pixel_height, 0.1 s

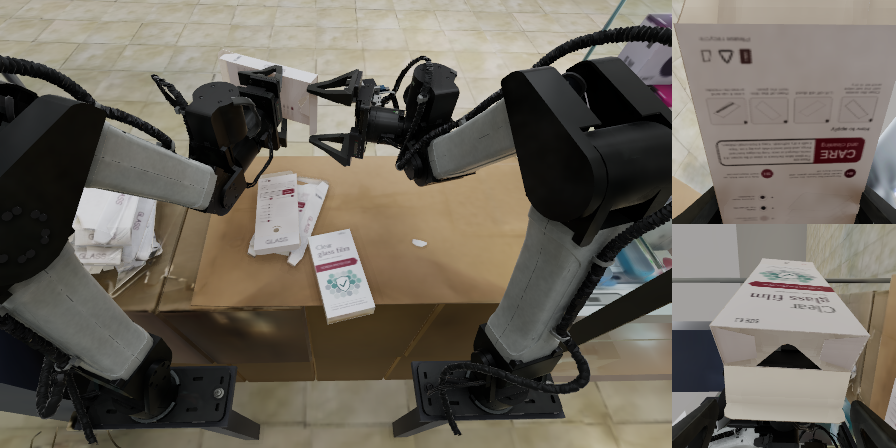R -27 349 465, -98 -1 19, -1 100 -2, 93. L -95 352 531, 30 3 95, 1 -100 3, 81. Camera 555, 1 82 58, 100 -2 0

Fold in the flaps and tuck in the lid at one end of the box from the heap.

R316116206500500500501 L279092205501501500498
